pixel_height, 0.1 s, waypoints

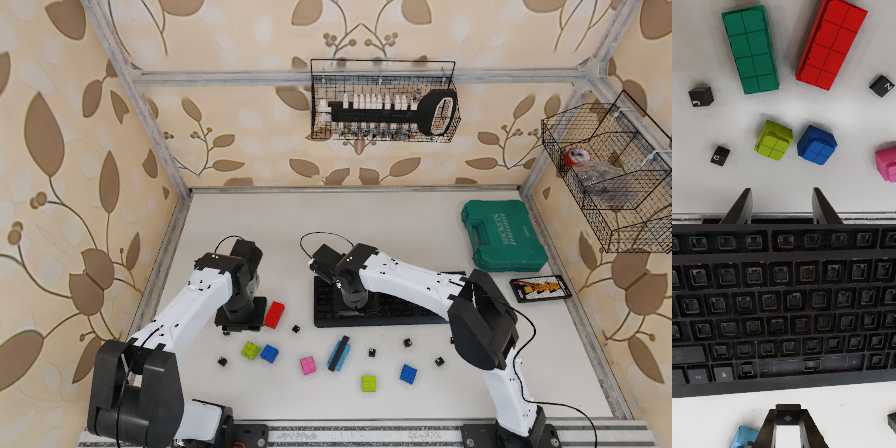R 42 836 405, 7 99 16, 100 -7 -1, 14. L -210 801 341, 0 100 -2, 100 0 -1, 36. Camera 905, -1 78 63, 100 1 0

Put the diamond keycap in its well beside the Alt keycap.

R353310055502500493486 L249328104501500500499
